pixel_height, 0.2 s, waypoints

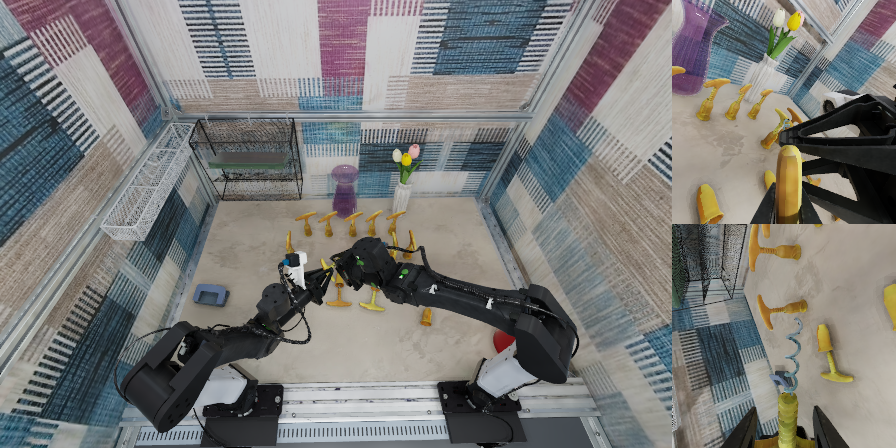R -5 686 417, -61 55 57, 41 83 -37, 35. L -27 695 395, 69 4 72, 62 -55 -57, 12. Camera 883, -1 78 63, 100 1 0

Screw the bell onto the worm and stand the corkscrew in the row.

R348269200499500491501 L329270191501500499488
